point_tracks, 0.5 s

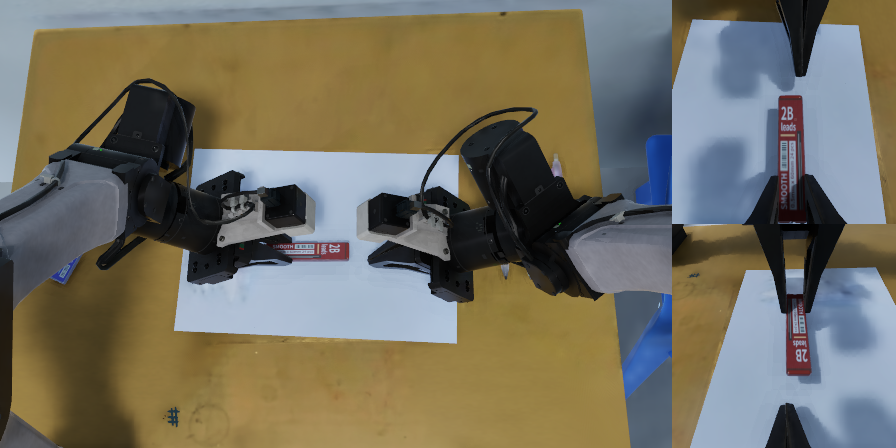R 46 37 874, -79 21 57, 2 -93 36, 0. L -58 26 878, 72 27 64, -3 94 -35, 19. Camera 871, -7 -33 -94
0: (485.9, 236.9, 0.805)
1: (381.1, 269.2, 0.870)
2: (381.1, 250.7, 0.877)
10: (182.2, 217.8, 0.801)
11: (278.6, 267.4, 0.871)
12: (280.6, 231.4, 0.885)

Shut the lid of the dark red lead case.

0: (515.9, 270.0, 0.740)
1: (406.3, 318.2, 0.808)
2: (406.5, 267.9, 0.826)
10: (117.7, 250.5, 0.787)
11: (224.6, 269.9, 0.867)
12: (217.1, 241.6, 0.879)
